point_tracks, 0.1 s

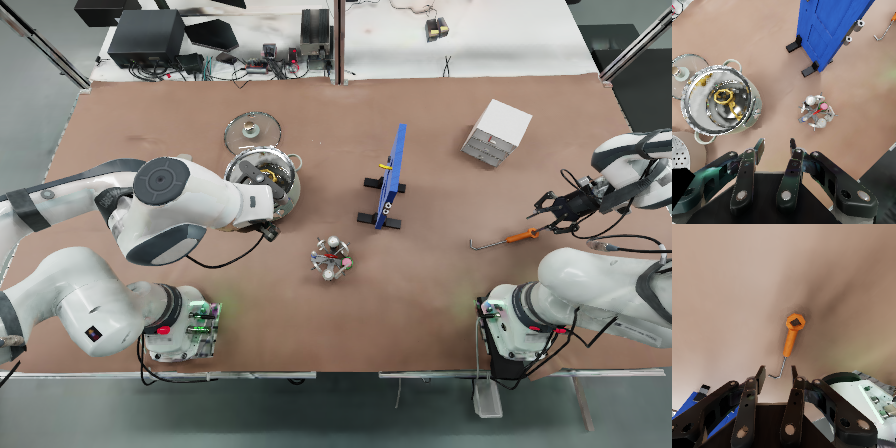R 652 -1 881, -43 45 79, 46 86 -24, 41. L -173 3 688, 16 16 97, 75 62 -23, 43. Camera 935, -1 -35 -94
0: (576.8, 205.2, 0.787)
1: (529.5, 215.7, 0.889)
2: (541.3, 231.7, 0.874)
10: (245.1, 216.2, 0.571)
11: (276.9, 232.9, 0.681)
12: (259.7, 217.5, 0.695)

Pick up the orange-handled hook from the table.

0: (582.6, 212.3, 0.802)
1: (535.2, 220.8, 0.904)
2: (544.8, 237.5, 0.884)
10: (245.0, 216.2, 0.571)
11: (276.8, 232.9, 0.681)
12: (259.6, 217.5, 0.695)
